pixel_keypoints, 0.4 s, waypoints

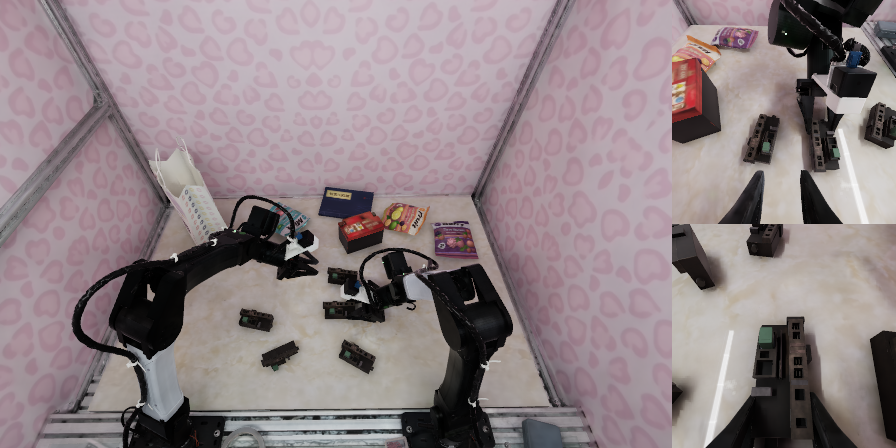R 42 241 926, -78 41 47, -1 -76 64, 41. L -62 116 888, 85 34 41, 1 75 -66, 31. Camera 880, -1 -65 -76

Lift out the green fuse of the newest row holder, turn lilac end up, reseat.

R553604474516632488516622461 L436544500477578497478550503
